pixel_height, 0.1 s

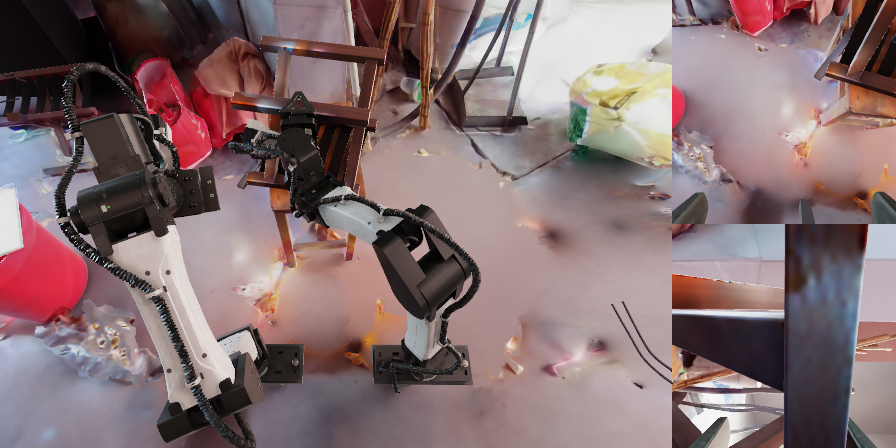R -78 601 576, -5 2 100, 0 -100 2, 62. L -262 536 333, -16 80 57, 98 5 20, 94. Camera 821, 0 89 45, 100 0 0

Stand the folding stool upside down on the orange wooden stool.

R299108224499498500506 L178192284500500500500
